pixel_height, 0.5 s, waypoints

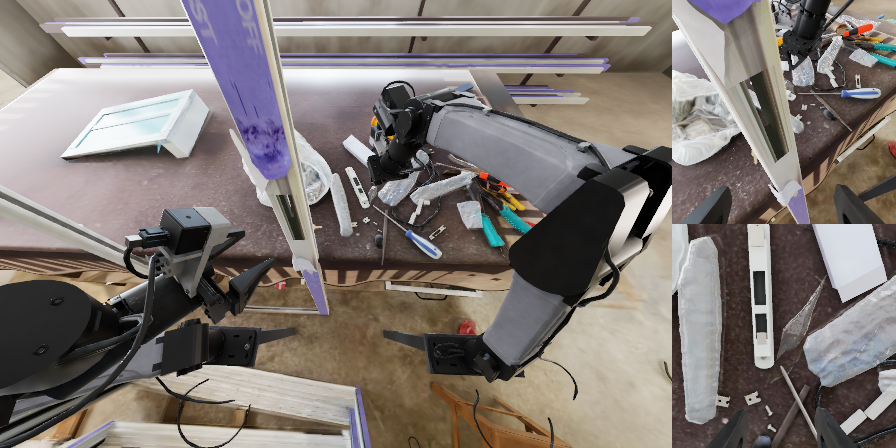R 124 422 366, -8 96 28, 96 0 27, 47. L -133 274 100, 55 44 70, 76 7 -64, 69. Camera 552, -1 89 46, 100 1 0

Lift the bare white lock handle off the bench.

R372177120501499499499 L254251290504501488500
